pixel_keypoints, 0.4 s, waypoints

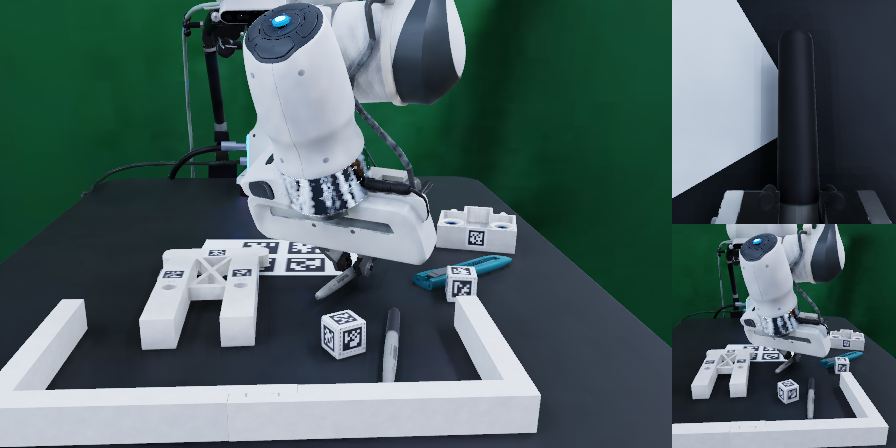R 18 43 707, 22 72 65, 88 14 -46, 11. Camera 279, 1 -95 -30

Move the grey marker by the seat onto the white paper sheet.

R492444497506563496527569500
